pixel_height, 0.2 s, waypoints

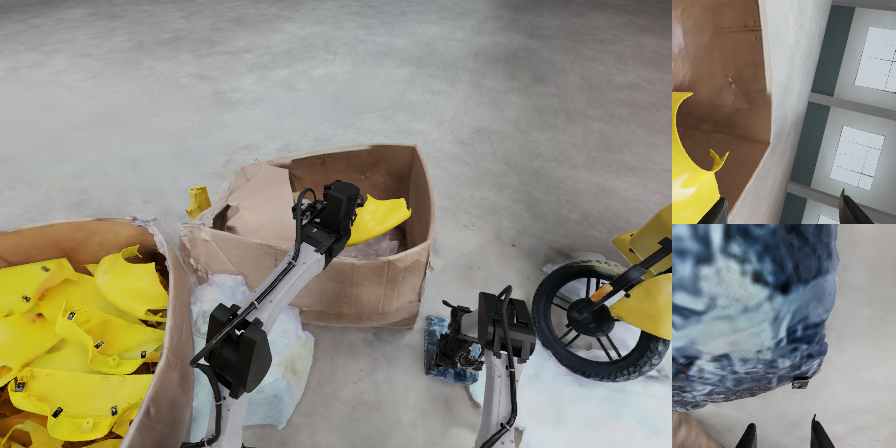R 351 1101 379, -17 99 0, -33 -5 -94, 27. L 10 559 618, 2 28 96, -13 -95 28, 61. Camera 1194, 0 74 68, 100 0 0

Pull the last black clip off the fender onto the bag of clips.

R433367063499500501501 L340194648500500499509
